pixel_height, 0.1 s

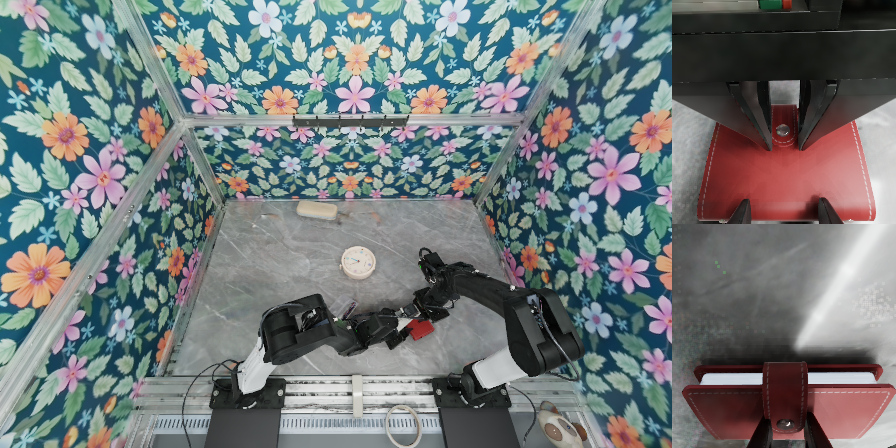R 266 876 315, -20 97 -11, 41 -2 -91, 20. L 217 883 293, 77 53 36, 42 0 -91, 41. Camera 911, 0 78 62, 100 0 0

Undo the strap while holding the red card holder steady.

R421314049501501502480 L404324026500500501499
